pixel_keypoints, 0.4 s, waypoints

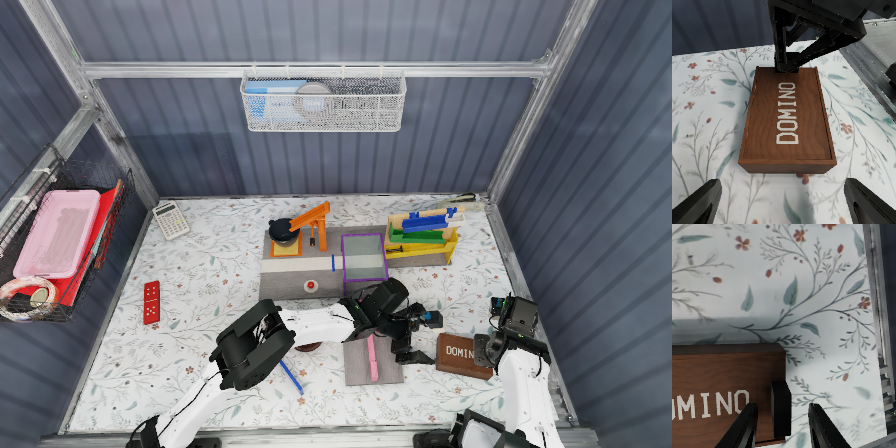R 365 300 852, 24 36 90, 96 4 -27, 34. L 226 286 886, 85 45 29, -19 77 -61, 85. Camera 925, -1 -63 -78

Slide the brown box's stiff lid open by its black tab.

R664692511641693510669699509 L555652501594714499596646504
